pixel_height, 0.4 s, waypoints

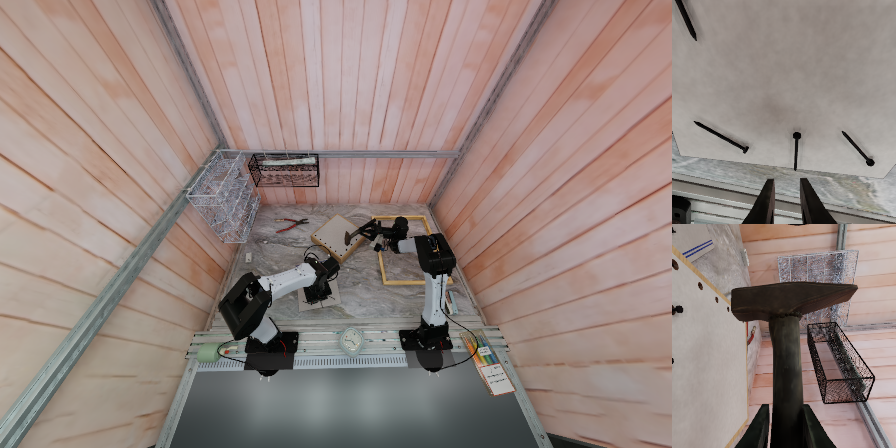R 132 733 559, -100 -1 9, 2 -100 9, 21. L -64 835 262, 1 99 -10, 93 3 36, 17. Camera 878, 1 77 63, 100 -1 0

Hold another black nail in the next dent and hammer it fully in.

R361231141499500500479 L320298043502500498501
